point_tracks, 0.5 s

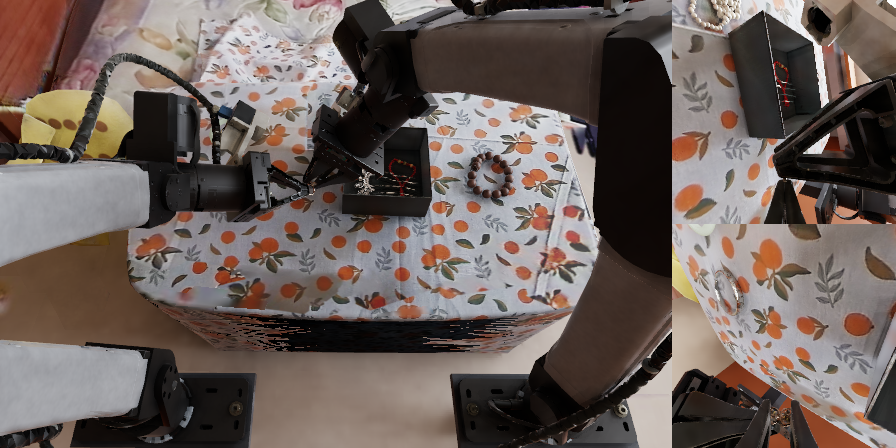R -30 -63 570, -59 48 65, 81 41 43, 15. L -49 -45 559, 83 -2 55, 53 -23 -81, 1. Camera 565, 0 -47 -88
0: (370.0, 122.7, 0.491)
1: (303.7, 172.3, 0.562)
2: (324.9, 183.9, 0.577)
10: (211.6, 188.1, 0.493)
11: (303.7, 188.3, 0.550)
12: (296.4, 192.9, 0.567)

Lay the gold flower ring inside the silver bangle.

0: (373.0, 118.4, 0.489)
1: (302.1, 166.5, 0.557)
2: (331.2, 182.7, 0.578)
10: (211.4, 187.9, 0.491)
11: (303.9, 188.1, 0.548)
12: (297.2, 192.4, 0.564)
